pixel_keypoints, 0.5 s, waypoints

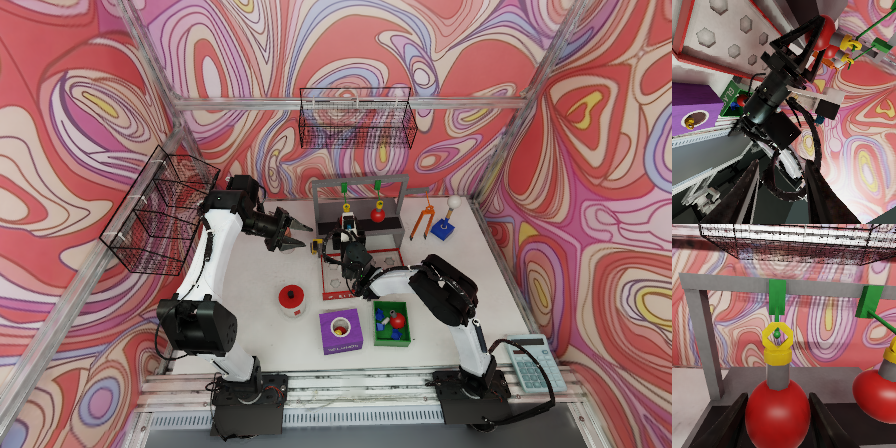R 37 -9 900, -4 -82 57, 100 -6 0, 50. L -84 33 727, 83 26 49, 38 -91 -16, 40. Camera 891, -1 -64 -77

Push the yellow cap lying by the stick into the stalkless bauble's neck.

R514541513502495511520493512 L425501500474501500465536501
